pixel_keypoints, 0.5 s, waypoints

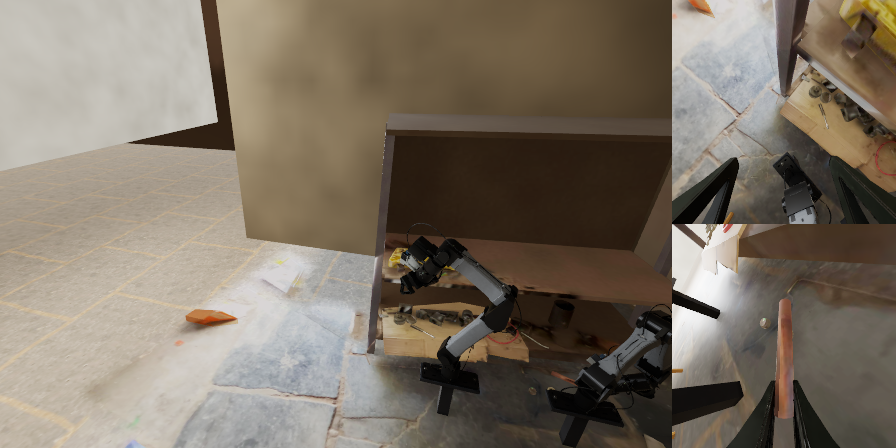R 1001 652 1313, -72 41 57, 69 31 65, 18. L 285 238 1236, -29 61 74, 83 -22 51, 92. Camera 1232, 0 -91 -42

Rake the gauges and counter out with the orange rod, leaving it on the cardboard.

R788738496752744503753743494 L591571500
